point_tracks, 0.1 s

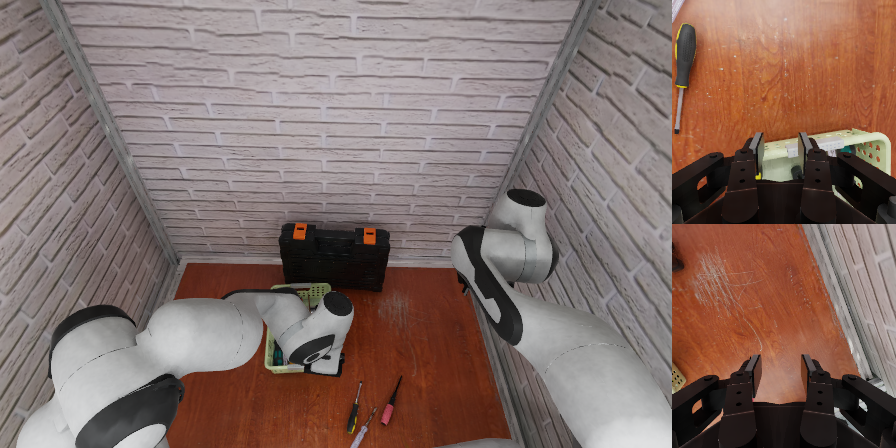R 359 175 919, -1 69 72, 90 32 -29, 36. L -55 407 1017, -19 71 68, -98 -16 -10, 31. Camera 1157, 1 -69 -73
0: (491.0, 263.6, 0.832)
1: (465.1, 288.3, 0.927)
2: (487.1, 296.4, 0.910)
10: (323.3, 347.5, 0.935)
11: (307.5, 366.5, 1.014)
12: (325.3, 368.8, 1.019)

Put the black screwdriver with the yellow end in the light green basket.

10: (330.7, 363.0, 0.920)
11: (317.0, 380.1, 1.004)
12: (335.0, 383.1, 1.004)
